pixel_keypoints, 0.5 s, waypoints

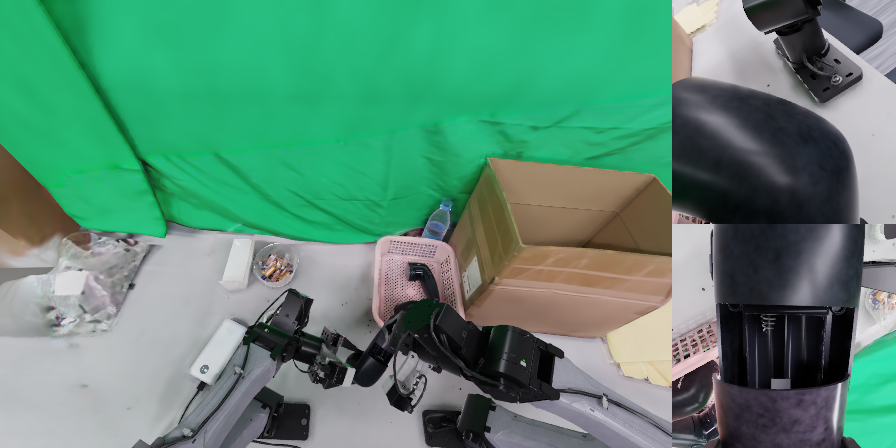R 125 223 596, -37 15 92, -81 -54 -24, 53. L 41 307 637, 89 41 20, -37 91 -20, 58. Camera 817, 1 -63 -78

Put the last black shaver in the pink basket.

R601690498572677498548654499 L469683499513734501524687498
